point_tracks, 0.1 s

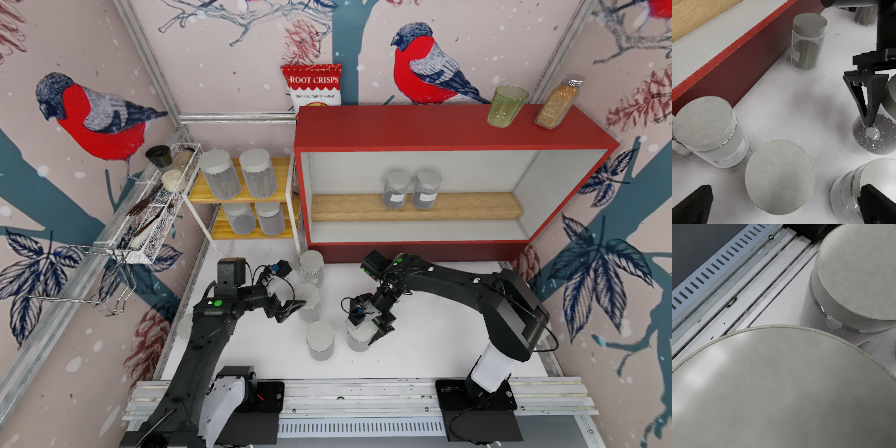R 69 295 765, -51 82 27, -64 -57 52, 80. L -115 179 752, 74 0 67, 51 65 -56, 92. Camera 883, 0 -65 -76
0: (385.0, 297.9, 0.733)
1: (373.6, 344.4, 0.740)
2: (349.0, 316.6, 0.791)
10: (252.5, 297.4, 0.672)
11: (303.1, 306.1, 0.721)
12: (285.6, 274.1, 0.784)

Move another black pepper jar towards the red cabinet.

0: (386.0, 294.9, 0.737)
1: (364.3, 335.3, 0.753)
2: (348.8, 305.5, 0.807)
10: (252.5, 297.3, 0.672)
11: (303.1, 306.1, 0.720)
12: (285.6, 274.0, 0.784)
